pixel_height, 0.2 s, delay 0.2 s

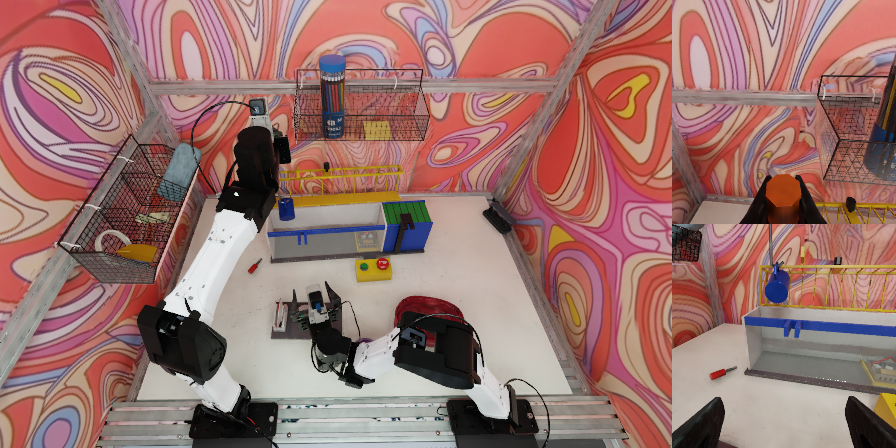R -66 738 388, -28 -4 96, 96 -1 28, 82. L -158 415 625, -11 1 99, 99 0 11, 17. Camera 891, 0 77 64, 100 0 0

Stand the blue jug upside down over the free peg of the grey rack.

R296276158504509502501 L264141486501495500483
